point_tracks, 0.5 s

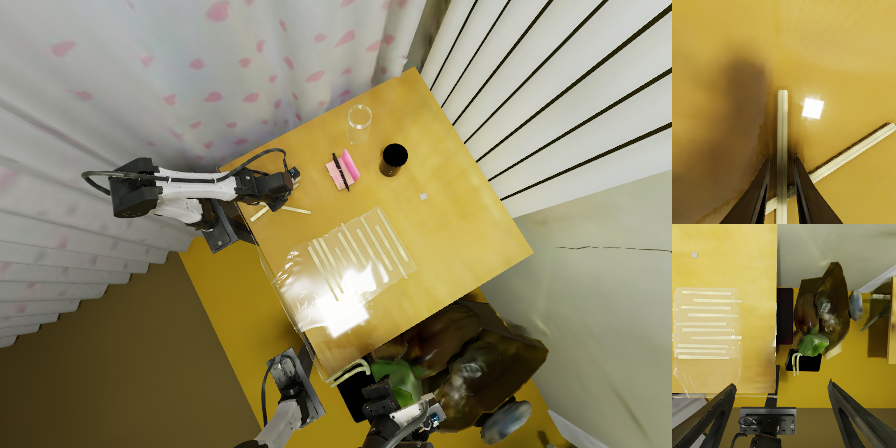R 134 381 644, 42 -8 90, 50 85 -15, 92. L -189 -97 1016, 21 -2 98, 65 75 -12, 23. Camera 1004, 0 -16 -99
0: (382.2, 440.4, 0.536)
1: (384.4, 375.3, 0.652)
2: (411.6, 423.9, 0.635)
10: (265.5, 193.1, 0.899)
11: (285.0, 200.5, 1.014)
12: (277.2, 191.2, 1.019)

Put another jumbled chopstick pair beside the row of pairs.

0: (382.3, 440.3, 0.536)
1: (384.5, 375.3, 0.652)
2: (411.6, 423.9, 0.635)
10: (265.5, 193.1, 0.899)
11: (283.1, 198.4, 1.015)
12: (279.0, 193.4, 1.018)
